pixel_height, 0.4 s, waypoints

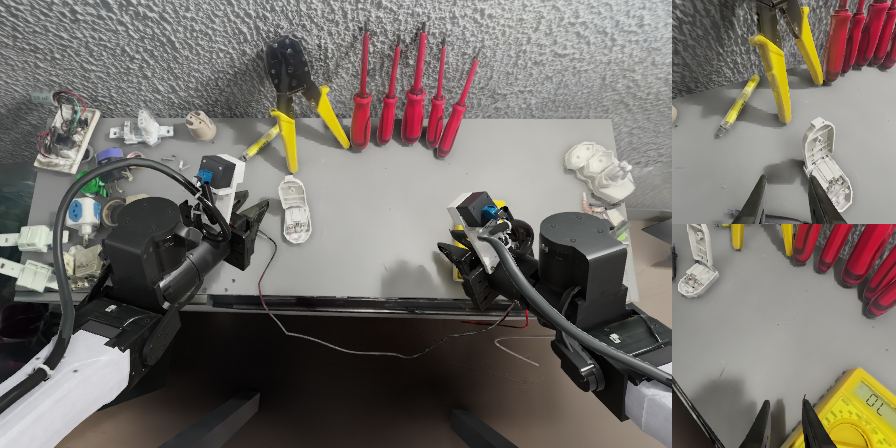R 145 556 106, -51 68 53, 75 5 66, 21. L -135 544 164, 43 56 70, 88 -10 -45, 29. Camera 622, -3 97 23, 100 3 0

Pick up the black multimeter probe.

R489246096502524499499 L246203074495467503499
